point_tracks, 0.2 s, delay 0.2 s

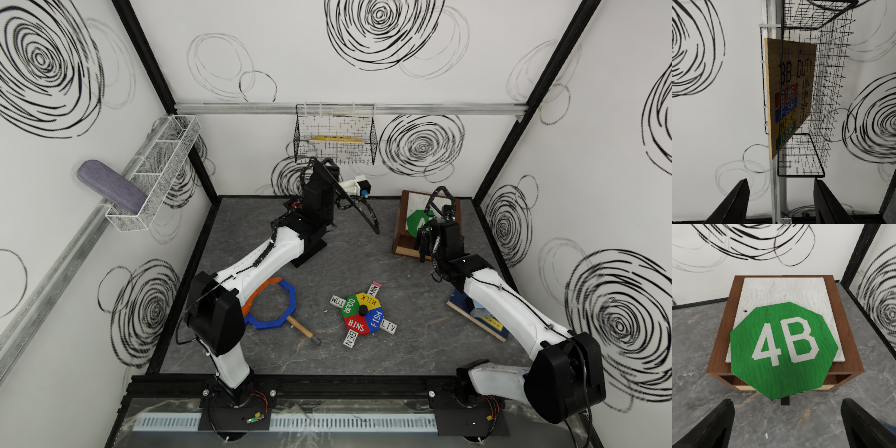R 303 37 855, 20 -30 93, 97 18 -16, 77. L -21 -155 787, 7 -74 66, -1 67 75, 49. Camera 894, 1 -64 -77
0: (441.8, 251.6, 0.743)
1: (419.8, 233.3, 0.863)
2: (452.6, 239.2, 0.847)
10: (324.3, 197.9, 0.707)
11: (328.6, 178.3, 0.813)
12: (328.5, 158.1, 0.761)

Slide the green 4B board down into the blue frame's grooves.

0: (426.4, 261.7, 0.770)
1: (420.2, 243.3, 0.888)
2: (446.2, 238.3, 0.844)
10: (324.3, 197.9, 0.707)
11: (328.6, 178.4, 0.813)
12: (328.5, 157.9, 0.761)
